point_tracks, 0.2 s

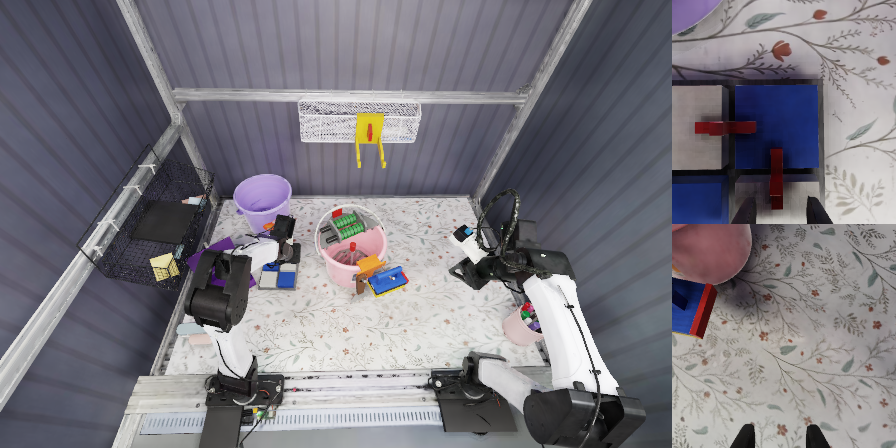R 329 123 746, -36 17 92, 82 -42 40, 28. L -168 112 982, 0 21 98, 100 2 0, 29. Camera 878, 1 -64 -76
0: (497.0, 268.1, 0.636)
1: (451.6, 273.5, 0.737)
2: (462.9, 264.9, 0.756)
10: (282.7, 251.6, 0.865)
11: (295.8, 255.5, 0.982)
12: (282.2, 255.2, 0.982)

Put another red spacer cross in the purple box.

0: (497.0, 268.0, 0.636)
1: (451.6, 273.5, 0.736)
2: (462.9, 264.8, 0.756)
10: (282.8, 250.6, 0.873)
11: (296.0, 253.4, 0.991)
12: (282.3, 253.2, 0.991)
